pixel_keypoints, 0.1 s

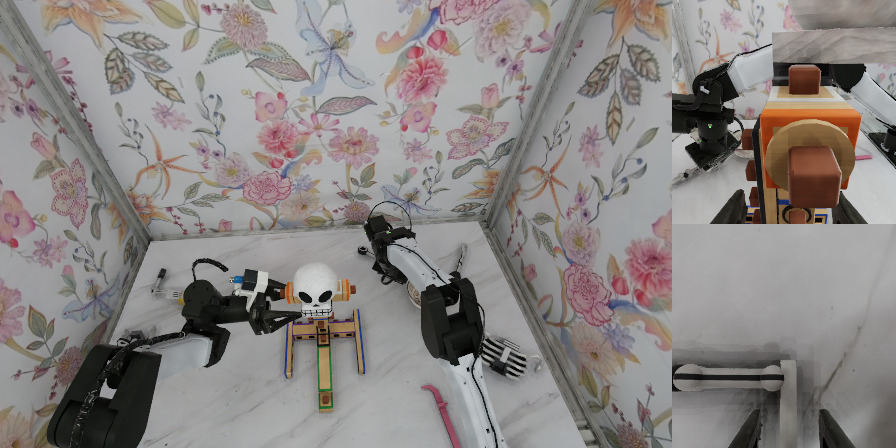R 181 150 1027, 30 41 86, 83 34 -45, 36. L -84 166 737, 100 -10 -1, 6 72 -69, 54. Camera 866, -2 -70 -72

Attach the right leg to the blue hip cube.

R555557499558573491564577507 L404625500460639503461597497
